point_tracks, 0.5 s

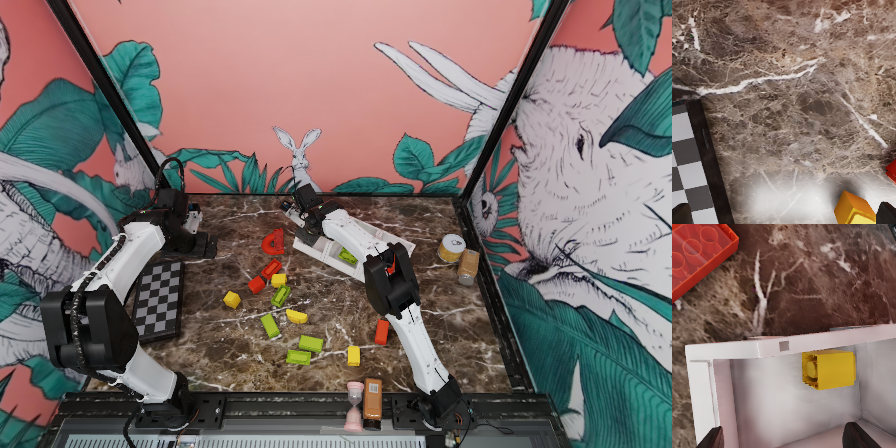R -83 22 995, -20 17 97, 56 -79 25, 58. L -392 80 871, -5 34 94, 100 2 5, 91. Camera 887, 1 -63 -77
0: (315.3, 224.5, 0.879)
1: (303.3, 240.3, 0.985)
2: (317.4, 221.2, 1.004)
10: (179.7, 239.8, 0.759)
11: (217.8, 252.3, 0.874)
12: (177.7, 251.8, 0.869)

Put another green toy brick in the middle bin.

0: (304.3, 238.4, 0.829)
1: (292.8, 257.4, 0.929)
2: (310.4, 239.2, 0.955)
10: (178.9, 240.2, 0.760)
11: (217.3, 257.0, 0.869)
12: (177.4, 257.4, 0.866)
